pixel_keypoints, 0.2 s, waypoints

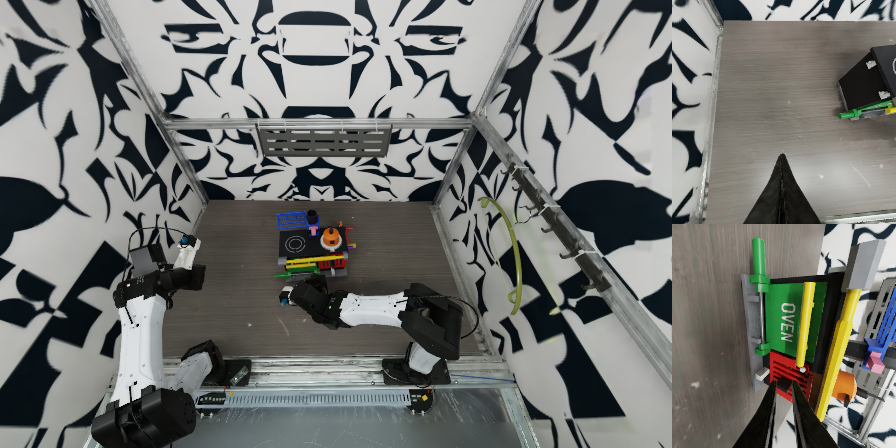R -74 183 840, -19 -32 93, -10 -94 -34, 17. L -412 145 755, 4 1 100, 100 8 -5, 0. Camera 891, 1 -63 -77

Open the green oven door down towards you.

R483599504479577502478567508 L339583500369571500363570500
